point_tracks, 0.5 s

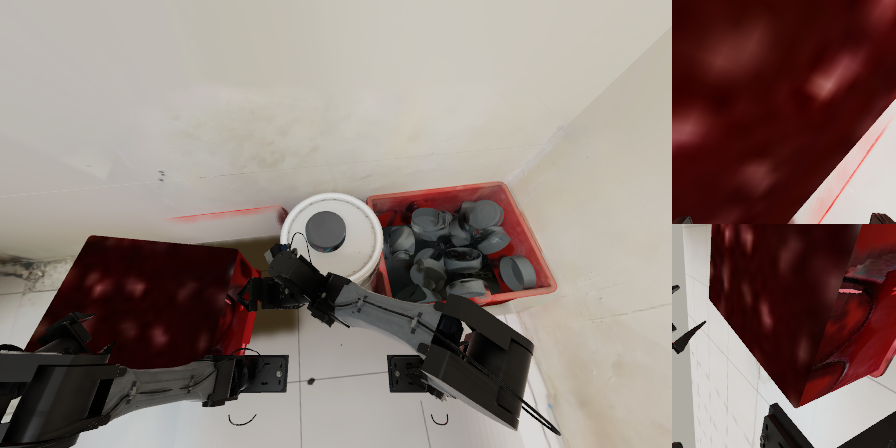R -188 175 607, -82 25 51, 56 22 80, 92. L -577 261 621, -11 -6 99, -53 -84 -11, 80. Camera 728, 0 -44 -90
0: (294.5, 291.4, 0.545)
1: (237.1, 297.3, 0.563)
2: (275.2, 296.7, 0.652)
10: (50.4, 359.7, 0.502)
11: (87.1, 314.1, 0.615)
12: (112.7, 346.7, 0.626)

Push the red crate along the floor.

0: (284.0, 302.8, 0.581)
1: (230.8, 306.0, 0.601)
2: (267.8, 310.8, 0.683)
10: (41.7, 403.0, 0.496)
11: (81.7, 342.3, 0.602)
12: (109.2, 373.4, 0.623)
